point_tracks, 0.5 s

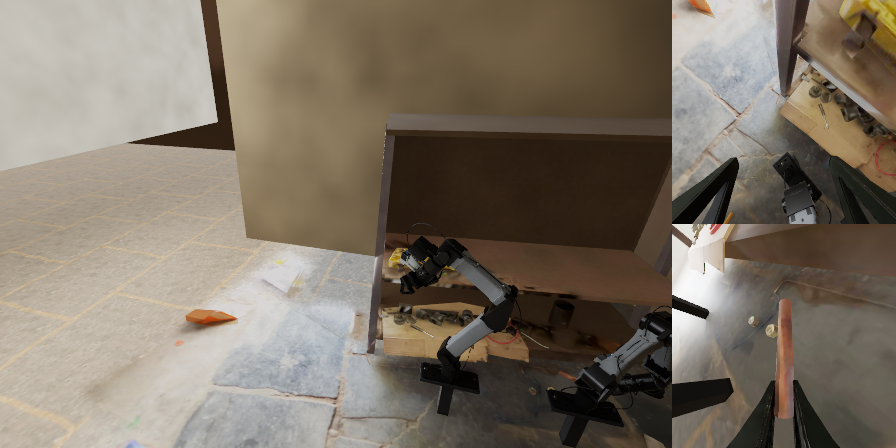R 1030 652 1314, -67 42 62, 74 27 61, 18. L 285 238 1236, -29 61 74, 83 -22 51, 92. Camera 1232, 0 -91 -42
0: (630.9, 383.8, 1.240)
1: (593.1, 387.7, 1.302)
2: (595.6, 387.4, 1.326)
10: (428.0, 271.4, 1.148)
11: (422.6, 283.0, 1.265)
12: (401.1, 292.4, 1.208)

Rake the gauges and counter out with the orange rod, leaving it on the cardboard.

0: (654.3, 387.3, 1.223)
1: (617.0, 389.6, 1.311)
2: (619.3, 388.7, 1.320)
10: (428.0, 271.4, 1.148)
11: (422.6, 282.9, 1.265)
12: (401.1, 292.3, 1.208)
